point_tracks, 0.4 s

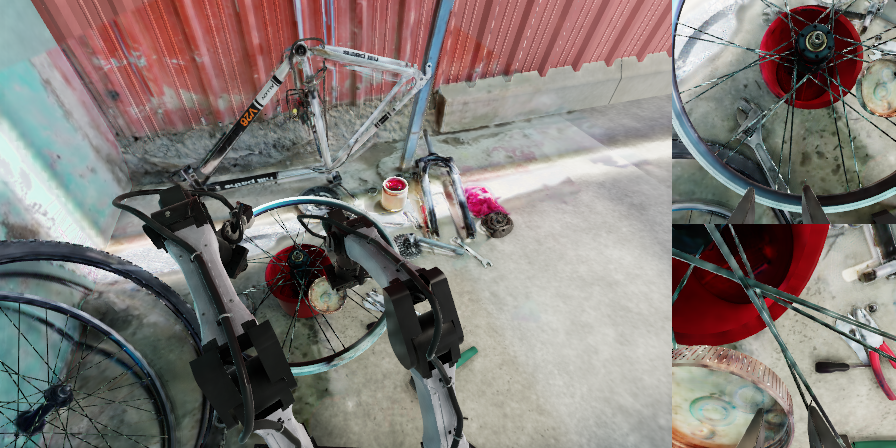R 20 167 852, -6 60 79, 91 -29 29, 27. L -216 88 705, 15 32 94, 92 30 -25, 28. Camera 924, -3 -68 -73
0: (347.5, 264.3, 0.757)
1: (335.4, 290.3, 0.845)
2: (351.2, 284.1, 0.859)
10: (209.0, 250.8, 0.593)
11: (246.6, 267.7, 0.699)
12: (228.1, 260.4, 0.711)

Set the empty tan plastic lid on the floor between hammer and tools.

0: (347.9, 264.0, 0.756)
1: (337.9, 289.4, 0.846)
2: (349.5, 284.9, 0.856)
10: (209.0, 250.8, 0.593)
11: (246.8, 267.8, 0.699)
12: (227.8, 260.3, 0.712)
